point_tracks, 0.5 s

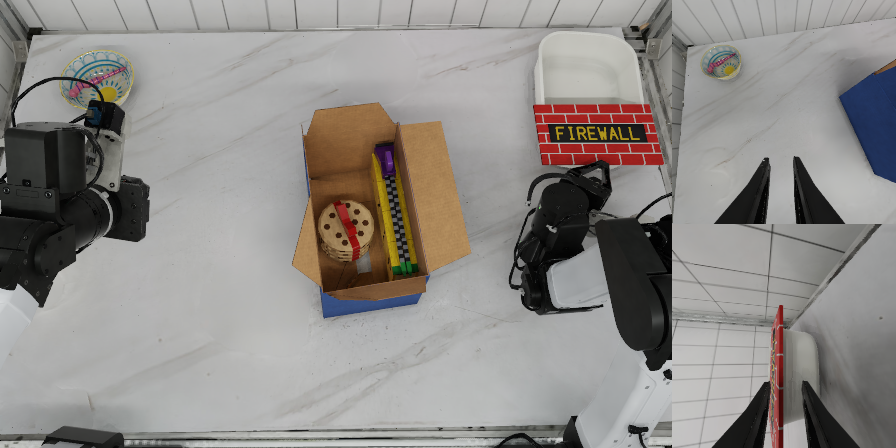R 395 -73 881, 64 -61 47, -1 60 80, 34. L -254 -40 726, 11 -26 96, 99 15 -7, 25. Camera 846, 0 -40 -91
0: (561.0, 224.3, 0.825)
1: (604.0, 163.4, 0.859)
2: (590.8, 187.4, 0.903)
10: (81.8, 215.3, 0.611)
11: (149.8, 194.3, 0.724)
12: (115.5, 189.1, 0.728)

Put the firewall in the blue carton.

0: (565.8, 212.9, 0.832)
1: (606.9, 151.3, 0.866)
2: (593.7, 175.8, 0.910)
10: (82.6, 215.4, 0.611)
11: (151.0, 194.4, 0.724)
12: (116.0, 189.0, 0.728)
